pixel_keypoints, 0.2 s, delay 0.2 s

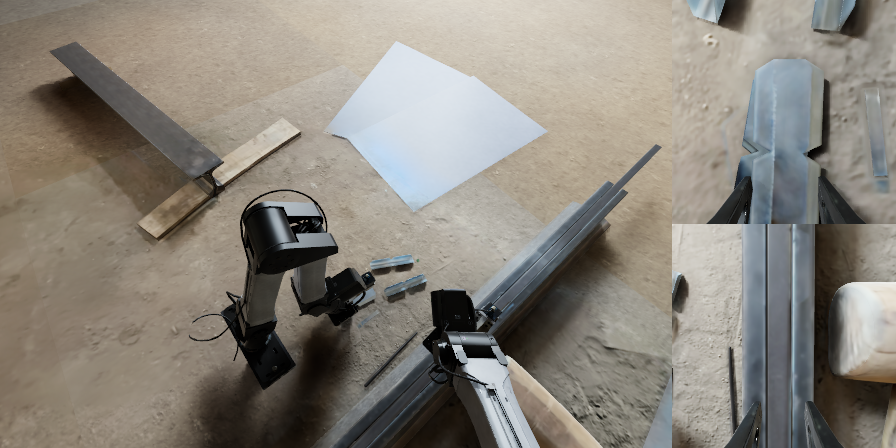R 251 267 714, 34 32 88, 64 61 -47, 33. L 26 219 936, 32 25 91, 51 76 -39, 48. Camera 902, 0 -57 -82

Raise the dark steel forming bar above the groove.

R613695531607681524624707529 L495617501515634501504607499
